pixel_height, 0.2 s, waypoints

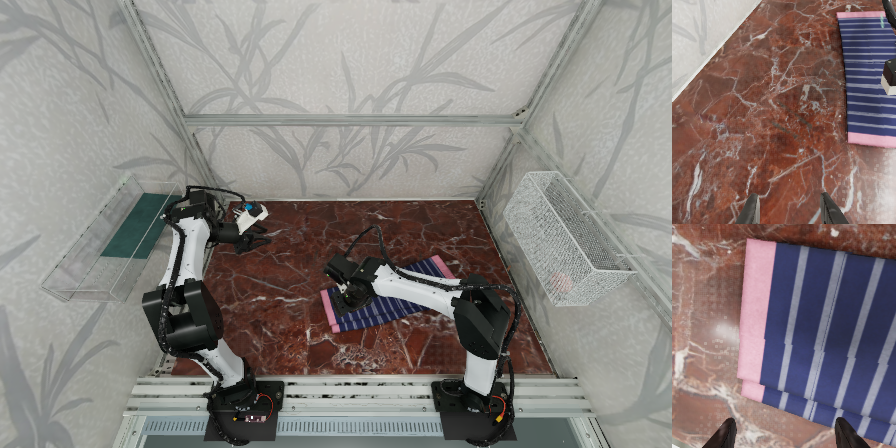R 20 809 336, -20 98 9, 89 15 43, 56. L -216 648 490, 73 59 36, 42 3 -91, 35. Camera 887, -1 77 63, 100 1 0

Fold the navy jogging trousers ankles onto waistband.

R335306055502516486501 L267237240497503493501
